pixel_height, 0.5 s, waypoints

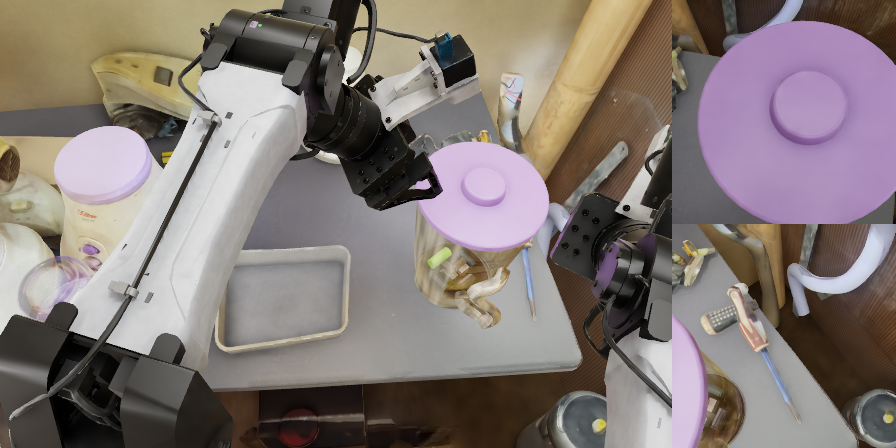R 264 456 285, 26 73 63, 88 9 -47, 42. L 86 443 365, 67 71 20, 29 -1 -96, 70. Camera 701, 1 84 55, 100 -1 0

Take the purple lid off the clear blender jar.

R607237245500500500499 L458158256500512496499
